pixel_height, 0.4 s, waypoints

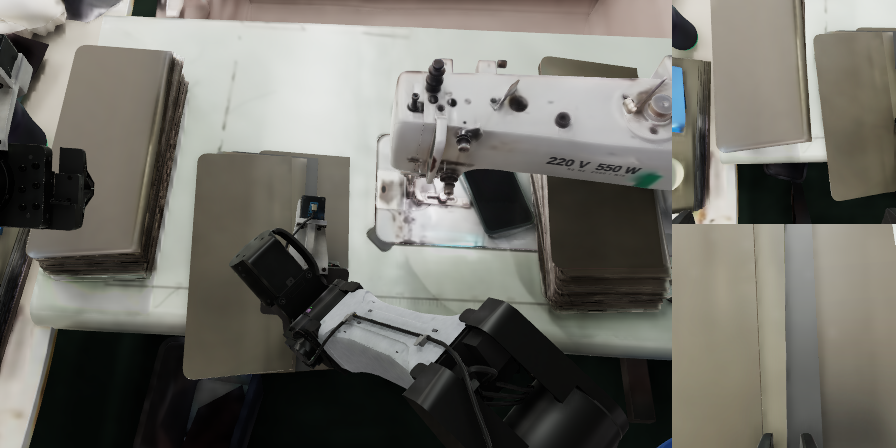R -46 803 304, -10 79 60, 99 15 -3, 15. L -273 511 276, 2 89 46, 100 1 -7, 91. Camera 822, 0 91 42, 100 0 0

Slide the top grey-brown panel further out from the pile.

R298276013495499494508 L035185311500500500501
